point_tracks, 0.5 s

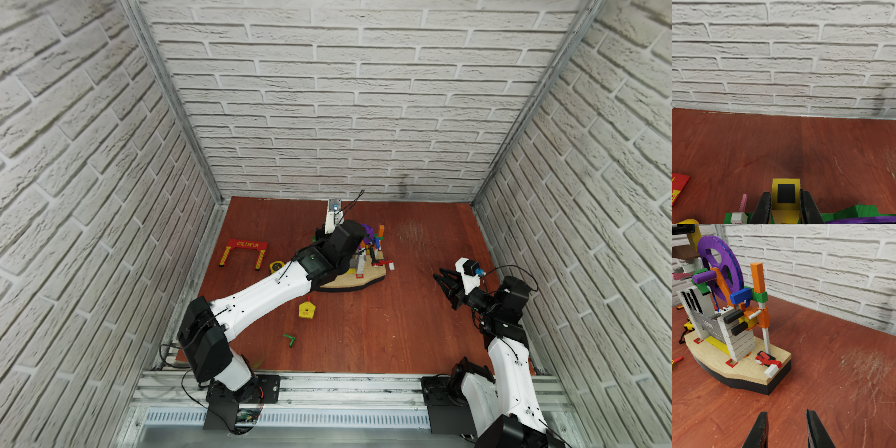R 305 149 787, -63 -46 63, 77 -49 41, 25. L -7 -4 781, -5 -53 85, 100 -3 5, 18. Camera 915, 2 -62 -79
0: (480.2, 301.3, 0.712)
1: (435.9, 279.4, 0.778)
2: (445.3, 270.7, 0.796)
10: (335.8, 247.6, 0.679)
11: (340.2, 222.5, 0.782)
12: (327.1, 222.9, 0.780)

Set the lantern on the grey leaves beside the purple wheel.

0: (480.2, 301.4, 0.712)
1: (435.8, 279.5, 0.778)
2: (445.3, 270.7, 0.796)
10: (335.8, 250.7, 0.690)
11: (337.1, 225.6, 0.792)
12: (330.3, 225.8, 0.791)
